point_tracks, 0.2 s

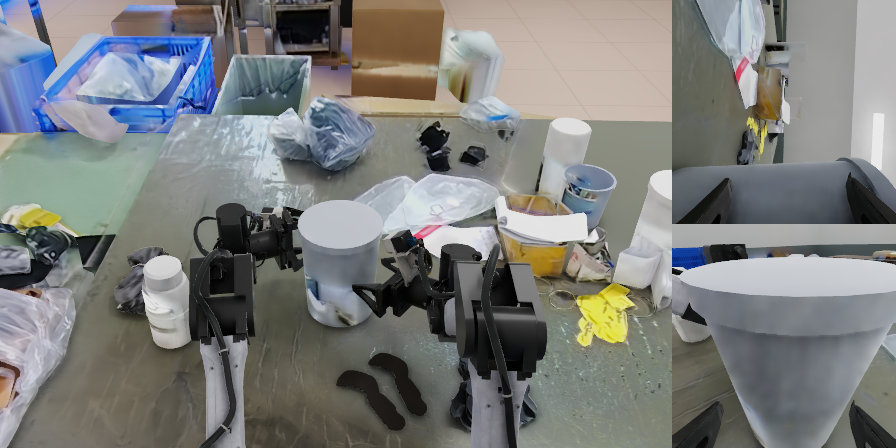R 70 97 1108, -77 -23 59, 62 -46 63, 90. L -41 20 1220, 93 -21 30, -1 -82 -57, 80. Camera 856, 0 -80 -59
0: (428.5, 294.8, 1.037)
1: (355.6, 291.3, 1.073)
2: (389.7, 261.3, 1.143)
10: (259.9, 247.0, 1.183)
11: (315.5, 213.7, 1.191)
12: (316.6, 253.1, 1.248)

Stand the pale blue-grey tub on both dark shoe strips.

0: (421.7, 288.3, 1.042)
1: (350.2, 284.3, 1.083)
2: (386.0, 255.7, 1.151)
10: (268.7, 248.6, 1.168)
11: (326.5, 217.3, 1.170)
12: (327.0, 257.7, 1.226)
